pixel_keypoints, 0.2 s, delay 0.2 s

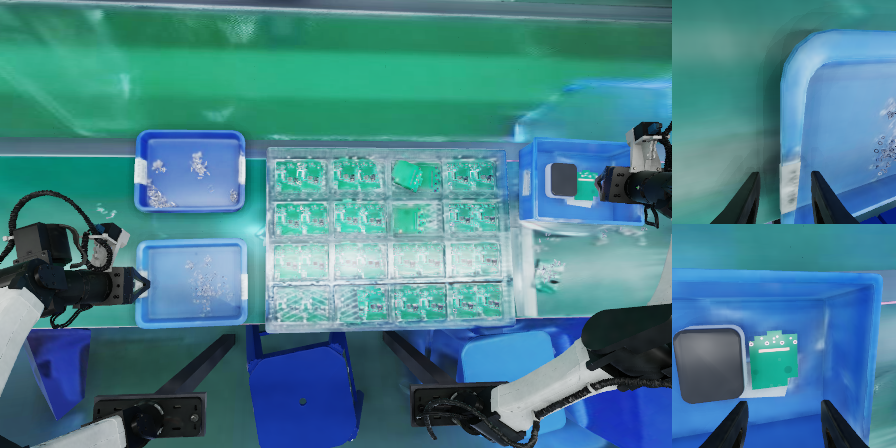R 567 -84 780, 13 -18 97, 99 6 -12, 51. L -397 121 759, 25 12 96, 97 -7 -24, 36. Camera 816, 7 -10 -99

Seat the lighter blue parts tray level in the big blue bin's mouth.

R831446436767433446810437442 L249594500313590501291591499
